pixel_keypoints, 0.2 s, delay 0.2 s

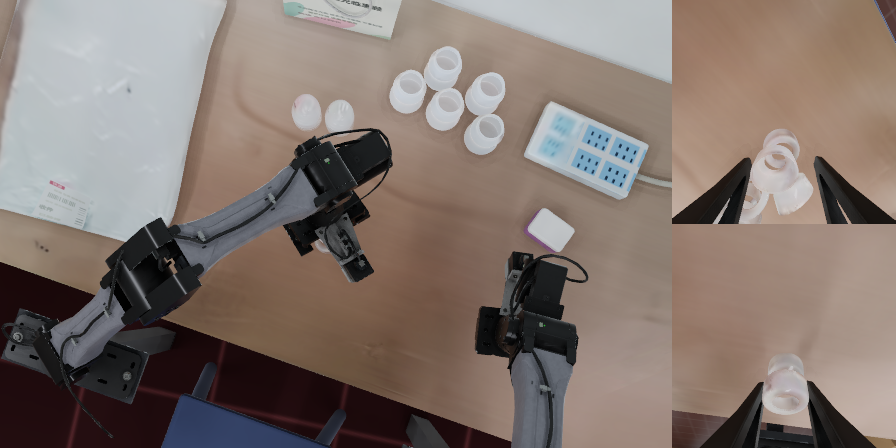R 247 160 1362, -1 8 100, 99 12 0, 44. L -13 15 1376, 6 39 92, -86 49 -15, 68. Camera 1412, 0 -9 -100

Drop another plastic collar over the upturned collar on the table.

R682662507647657506683663506 L488465500467531503521488500
